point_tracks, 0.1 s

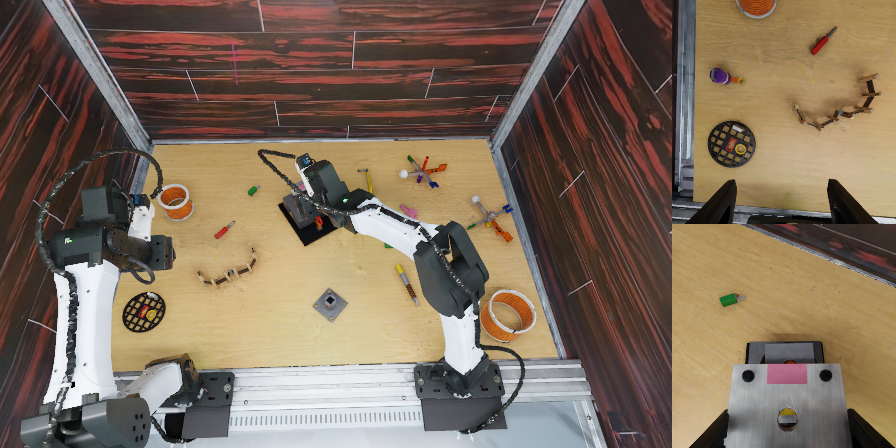R -68 -76 969, -40 -21 89, 85 -46 27, 72. L -372 68 772, -6 15 99, 99 -8 7, 64. Camera 936, 1 -50 -86
0: (327.1, 201.9, 0.861)
1: (294.3, 202.7, 0.956)
2: (324.9, 187.2, 0.981)
10: (128.1, 252.5, 0.654)
11: (177.2, 255.1, 0.775)
12: (135.8, 258.6, 0.769)

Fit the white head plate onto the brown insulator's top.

0: (327.4, 204.5, 0.876)
1: (303.5, 204.3, 0.980)
2: (320.0, 195.7, 0.993)
10: (128.0, 252.5, 0.654)
11: (177.4, 255.0, 0.775)
12: (135.5, 258.6, 0.769)
